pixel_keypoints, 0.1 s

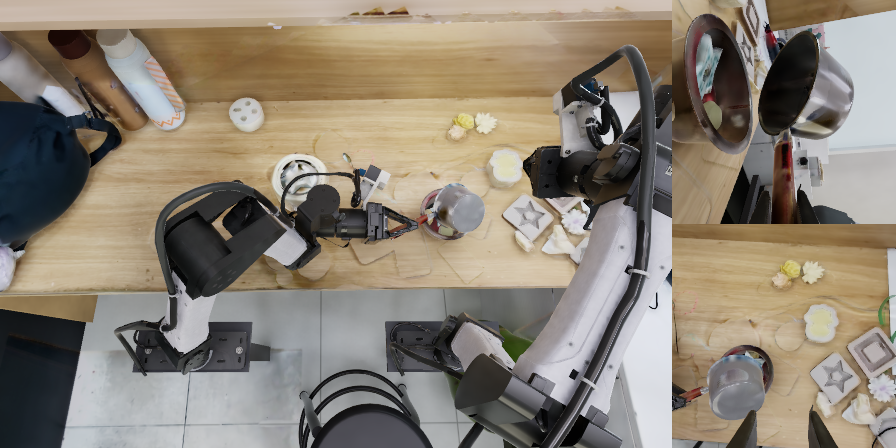R 306 -89 582, -3 -27 96, 100 -7 2, 29. L 142 4 743, 100 3 6, 6 -18 -98, 13. Camera 796, -1 -34 -94

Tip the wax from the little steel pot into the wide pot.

R755430500684413500719410500 L513493463578500480575499464
